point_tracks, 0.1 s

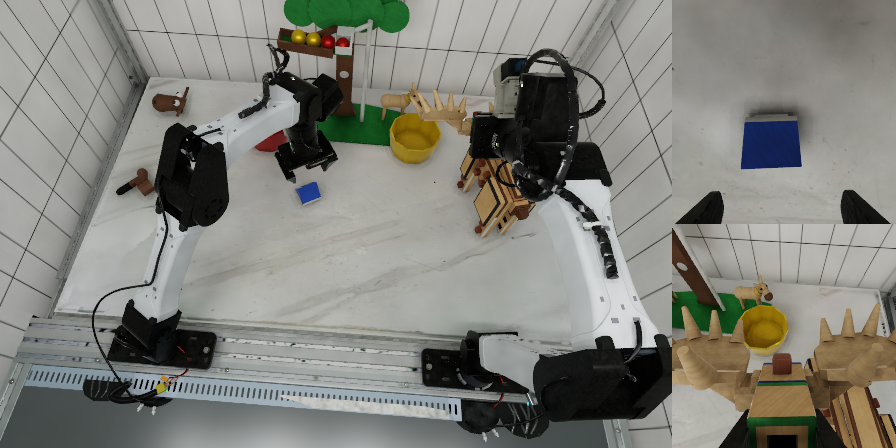R 260 -169 708, -3 -41 91, 100 -2 3, 31. L -63 -118 929, 2 44 90, 90 -39 18, 72. Camera 847, 1 -48 -88
0: (515.6, 142.6, 0.599)
1: (471.0, 126.8, 0.708)
2: (500.1, 126.3, 0.709)
10: (303.6, 139.4, 0.822)
11: (326.6, 165.1, 0.938)
12: (289.5, 179.9, 0.921)

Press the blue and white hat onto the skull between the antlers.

0: (515.4, 139.7, 0.599)
1: (479.8, 122.9, 0.707)
2: (491.1, 122.8, 0.708)
10: (303.2, 142.1, 0.825)
11: (325.1, 169.6, 0.939)
12: (287.9, 183.7, 0.920)
